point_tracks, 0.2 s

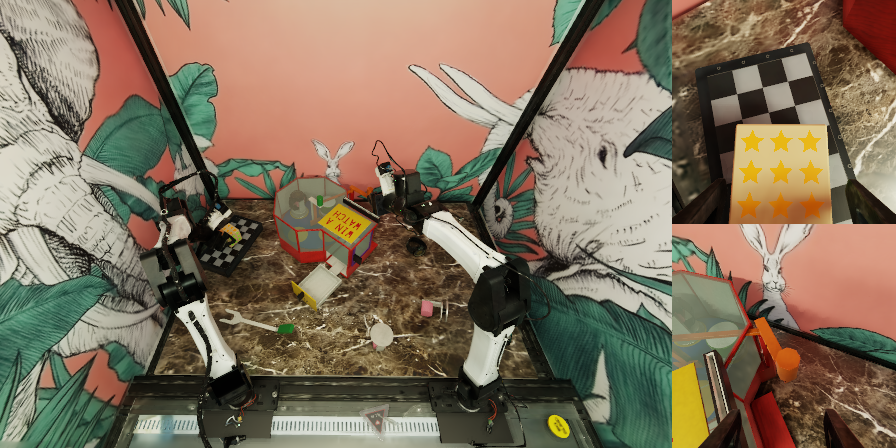R 134 -91 888, -35 -29 89, 92 -29 26, 54. L -404 43 990, 35 13 93, 81 45 -37, 79. Camera 874, 1 -65 -76
0: (397.4, 204.3, 0.781)
1: (367.1, 199.1, 0.878)
2: (387.1, 193.2, 0.898)
10: (197.6, 232.5, 0.879)
11: (234.0, 242.3, 0.972)
12: (216.0, 229.7, 1.009)

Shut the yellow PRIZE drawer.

0: (397.3, 204.3, 0.781)
1: (367.0, 199.1, 0.878)
2: (387.3, 193.1, 0.898)
10: (191.9, 233.7, 0.838)
11: (228.4, 242.0, 0.936)
12: (212.8, 230.6, 0.964)
